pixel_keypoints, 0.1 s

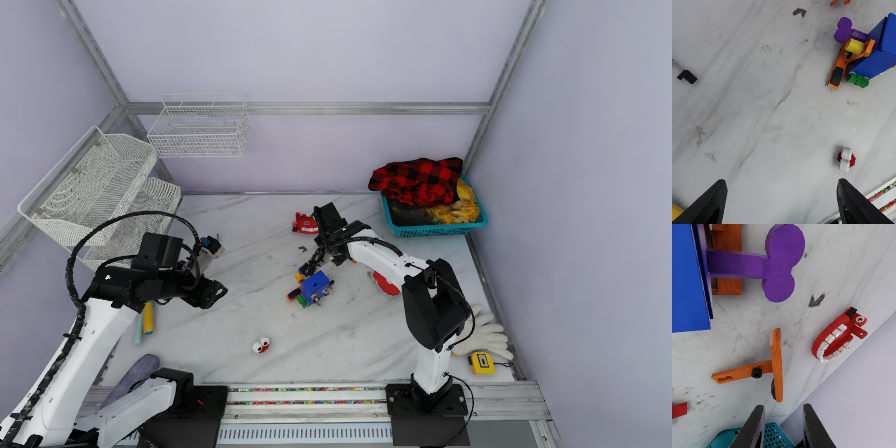R -21 74 896, -19 16 97, -67 -74 -1, 27. L -309 150 722, 24 20 95, 87 39 -30, 75. Camera 883, 1 -62 -79

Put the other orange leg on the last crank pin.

R509527506501545500495529503 L340589500392604498362576502
